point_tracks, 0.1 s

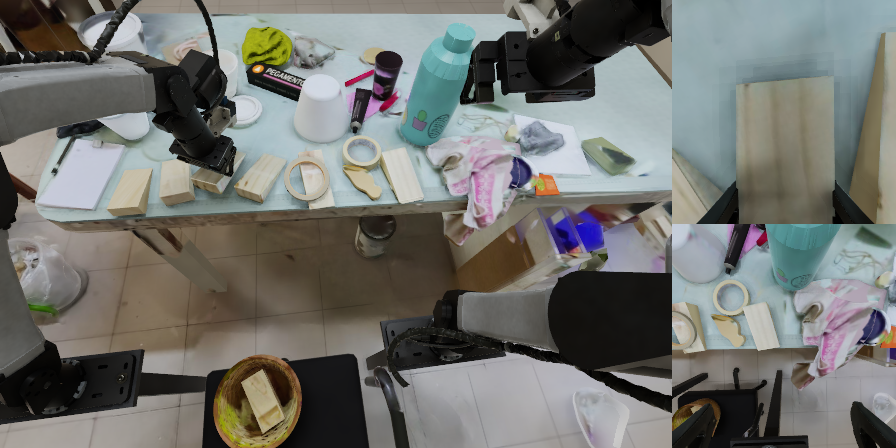R 221 -173 420, -10 3 100, 99 -6 10, 93. L -251 -119 657, -2 32 95, 94 32 -9, 55. Camera 580, 6 -45 -89
0: (577.0, 41.9, 0.300)
1: (460.0, 97.2, 0.414)
2: (538.9, 95.3, 0.425)
10: (193.2, 133.9, 0.543)
11: (233.4, 173.1, 0.654)
12: (200.9, 162.4, 0.661)

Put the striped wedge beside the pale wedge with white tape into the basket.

0: (577.0, 41.9, 0.300)
1: (459.9, 97.2, 0.414)
2: (538.9, 95.2, 0.425)
10: (179.4, 109.0, 0.487)
11: (222.8, 156.9, 0.596)
12: (196.2, 144.7, 0.605)
